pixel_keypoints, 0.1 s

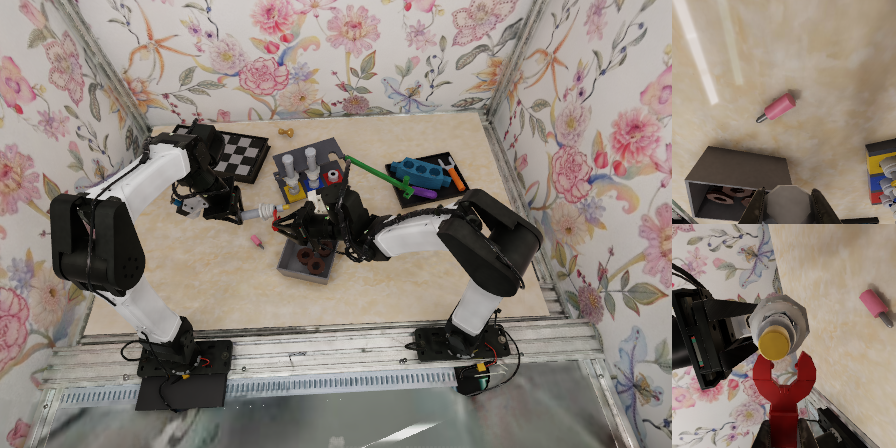R -126 5 803, -91 -2 42, 29 69 67, 15. L -235 -19 862, 29 50 82, -4 -85 53, 27. Camera 834, -3 -53 -85

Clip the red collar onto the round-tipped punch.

R491502502442496508445505496 L375445500404483492404494508
